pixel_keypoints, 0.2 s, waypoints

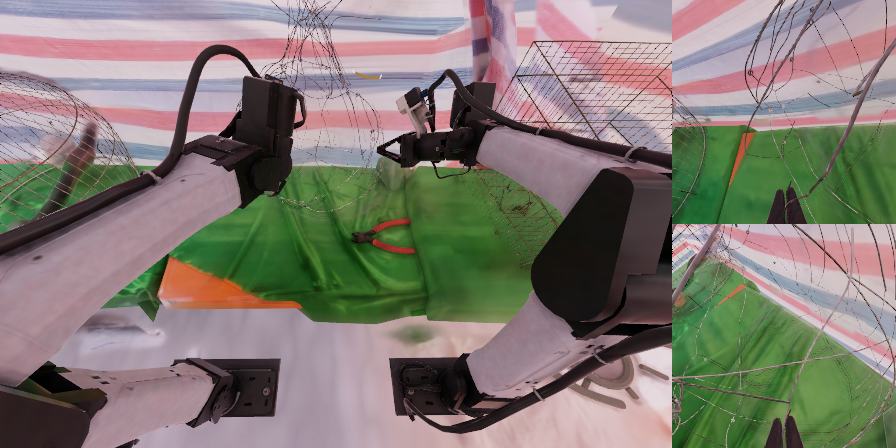R 112 -180 522, -81 -16 57, 57 -44 69, 1. L -167 -175 457, -40 -48 78, 87 8 49, 0. Camera 549, 1 -51 -86

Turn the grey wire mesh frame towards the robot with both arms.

R601381480546386488549383478 L428387474425369474419366481
